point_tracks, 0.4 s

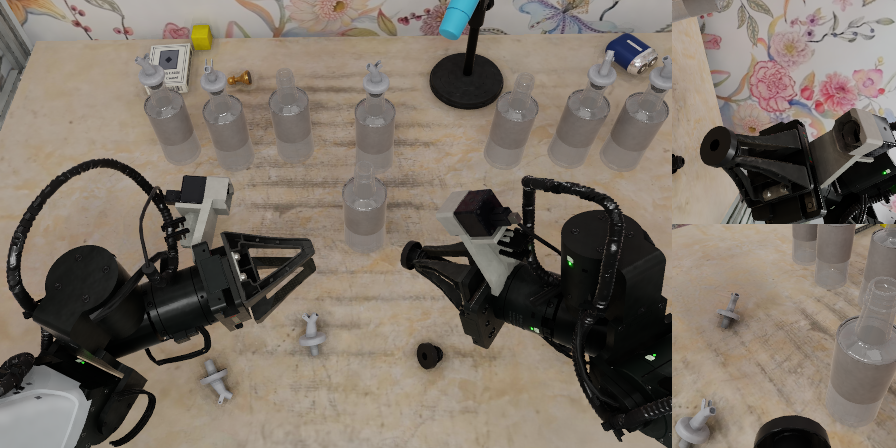R 93 38 619, -75 -26 61, 59 -69 43, 12. L -32 34 578, 94 -33 12, 1 -32 -95, 56. Camera 705, -4 -52 -85
0: (541.7, 302.1, 0.546)
1: (420.0, 273.2, 0.612)
2: (436.7, 250.3, 0.626)
10: (178.5, 303.5, 0.563)
11: (299.7, 248.1, 0.541)
12: (303.5, 269.9, 0.614)

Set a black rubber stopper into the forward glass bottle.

0: (515.4, 306.0, 0.545)
1: (386.4, 265.6, 0.571)
2: (394.7, 248.3, 0.580)
10: (175.4, 319.2, 0.557)
11: (296.7, 257.3, 0.541)
12: (303.8, 292.8, 0.607)
